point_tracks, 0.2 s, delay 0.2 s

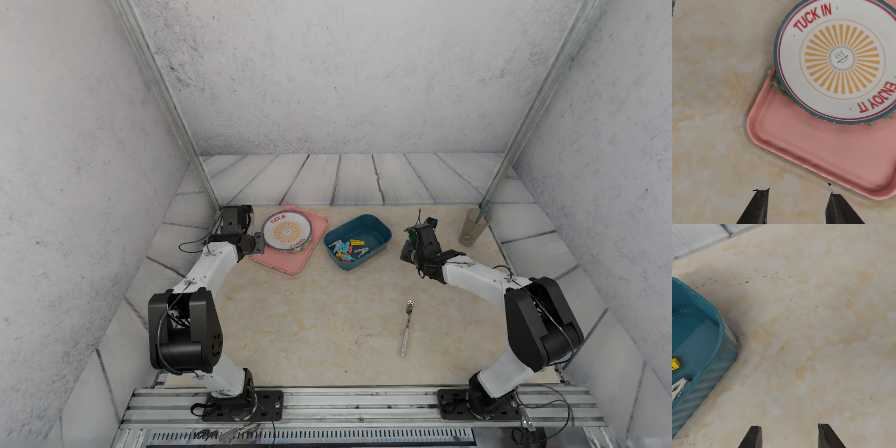R 257 86 927, 8 -8 99, 94 33 -5, 31. L -265 62 908, -2 5 100, 100 -2 2, 31. Camera 879, -1 -67 -74
0: (422.4, 257.4, 0.808)
1: (406.8, 247.5, 0.928)
2: (421.8, 252.7, 0.926)
10: (242.2, 244.1, 0.788)
11: (261.7, 243.1, 0.908)
12: (245.7, 243.4, 0.907)

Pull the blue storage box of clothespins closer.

0: (399.2, 248.1, 0.816)
1: (389.7, 246.7, 0.939)
2: (402.4, 255.5, 0.929)
10: (243.0, 246.4, 0.786)
11: (262.8, 248.9, 0.905)
12: (247.3, 249.2, 0.905)
